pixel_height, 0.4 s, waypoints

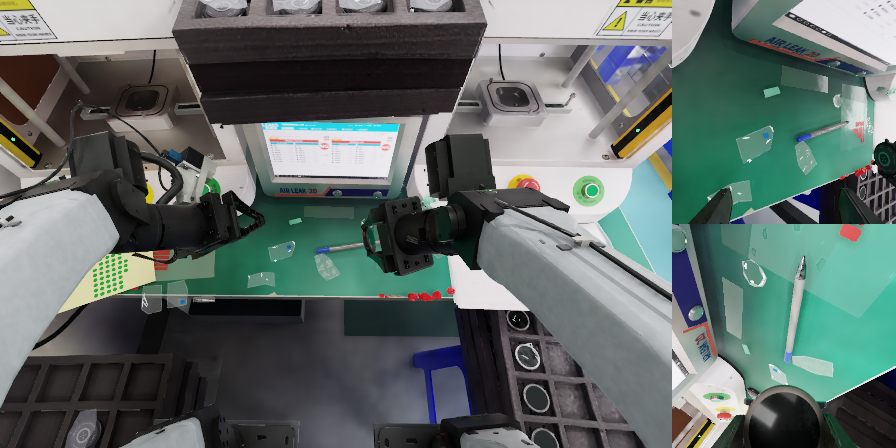R 61 450 237, -49 81 33, 21 48 -85, 46. L -144 430 249, 54 72 43, 80 -60 1, 66. Camera 548, 0 86 51, 100 0 0

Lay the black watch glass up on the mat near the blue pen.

R389228079520497443494 L191229074504500556501
